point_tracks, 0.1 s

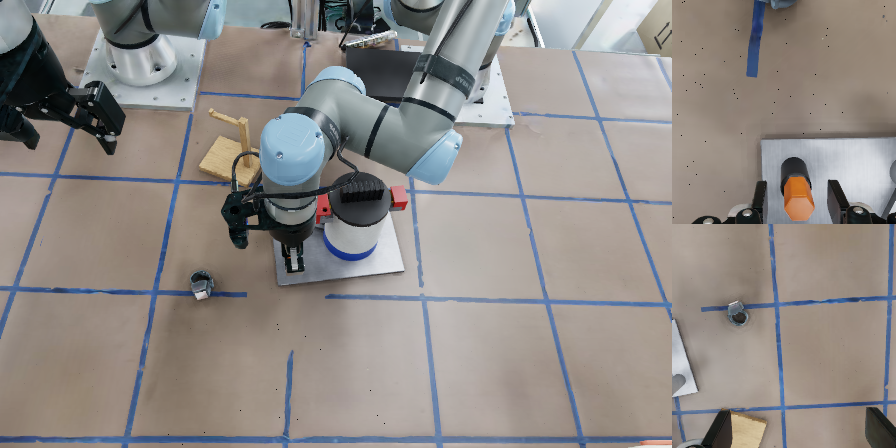R -317 -94 568, -7 44 89, -100 -6 -5, 88. L -79 55 821, -9 49 87, -16 -87 47, 44. Camera 811, 9 -49 -87
0: (22.0, 74.9, 0.461)
1: (119.7, 150.0, 0.571)
2: (28.1, 143.5, 0.565)
10: (291.2, 221.9, 0.717)
11: (288.9, 239.4, 0.837)
12: (292.9, 272.5, 0.806)

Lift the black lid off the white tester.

10: (291.1, 214.4, 0.696)
11: (288.7, 233.6, 0.816)
12: (292.9, 267.1, 0.785)
